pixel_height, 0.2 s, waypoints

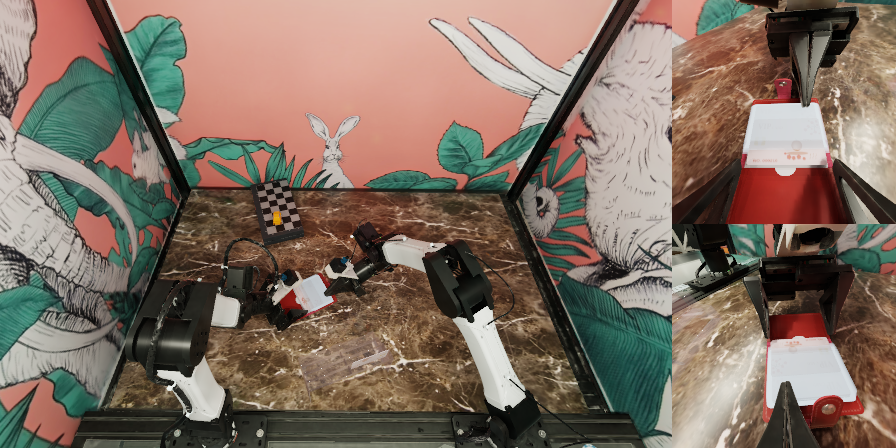R -6 853 456, -82 42 -39, -42 2 91, 0. L -96 854 438, 73 55 40, 47 2 -88, 92. Camera 878, 1 77 64, 100 -2 0

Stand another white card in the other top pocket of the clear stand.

R329293023 L298298020498499499501
